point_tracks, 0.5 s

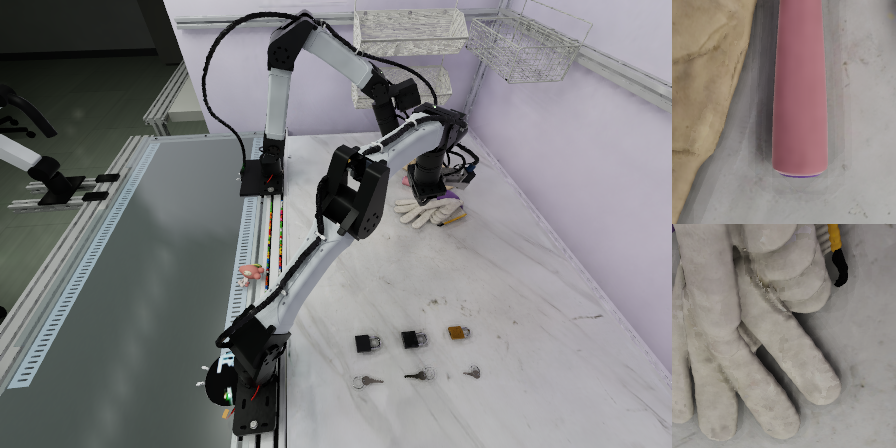R 223 -60 775, 12 56 82, 13 81 -57, 12. L 199 -194 925, 38 79 48, -54 62 -57, 51. Camera 615, 0 -68 -73
0: (428.1, 167.8, 0.676)
1: (420.2, 196.2, 0.784)
2: (423.9, 205.6, 0.765)
10: (388.7, 124.8, 0.867)
11: (395.4, 167.3, 0.905)
12: (404.9, 155.9, 0.945)

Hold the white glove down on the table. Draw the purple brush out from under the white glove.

0: (428.1, 170.9, 0.681)
1: (420.7, 199.4, 0.788)
2: (424.1, 208.7, 0.769)
10: (391.2, 124.8, 0.863)
11: (398.2, 167.5, 0.898)
12: (408.0, 156.5, 0.938)
